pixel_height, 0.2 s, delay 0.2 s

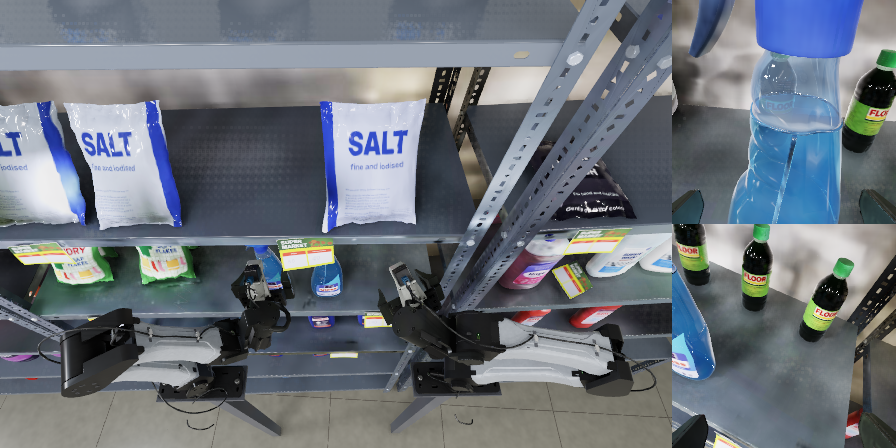R 137 783 358, -27 41 87, 89 -23 39, 92. L -182 840 423, -3 13 99, 100 -9 4, 92. Camera 1358, -1 83 55, 100 1 0

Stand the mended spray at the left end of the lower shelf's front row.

R400283577501500501501 L269266510498505507500
